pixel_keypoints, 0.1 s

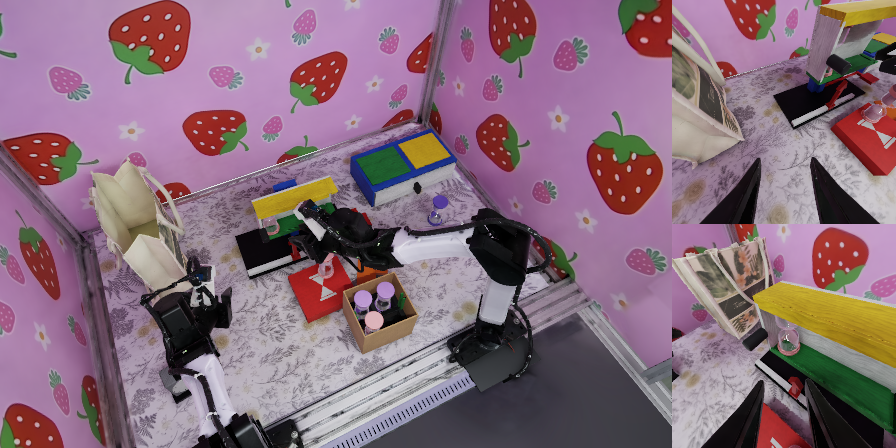R -91 25 1085, -82 -14 56, 49 -69 53, 41. L -274 157 1027, 8 -44 89, 100 6 -5, 51. Camera 1096, -1 -56 -83

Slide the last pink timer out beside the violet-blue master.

R493526505448519508461497503 L365650500400602500367599500
